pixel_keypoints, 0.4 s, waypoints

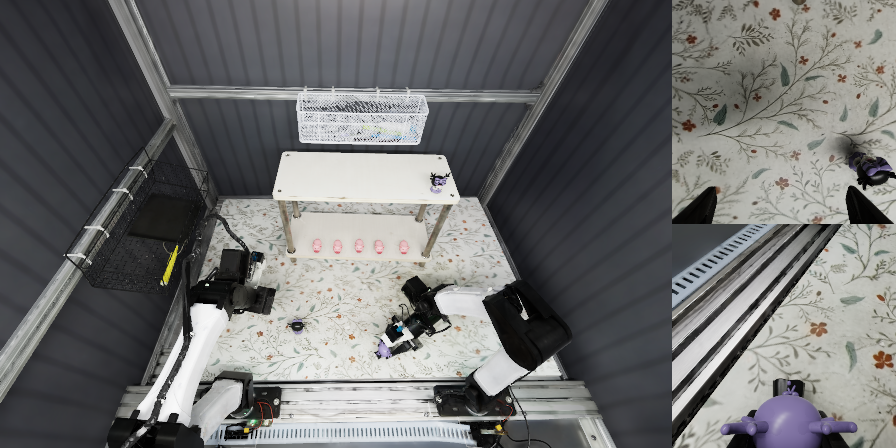R 141 357 814, -72 68 16, -51 -67 54, 36. L -218 203 792, 8 26 96, 98 16 -12, 82. Camera 885, 1 -64 -77

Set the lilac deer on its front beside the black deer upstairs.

R587584405548623433544599435 L404608500440615499404604501
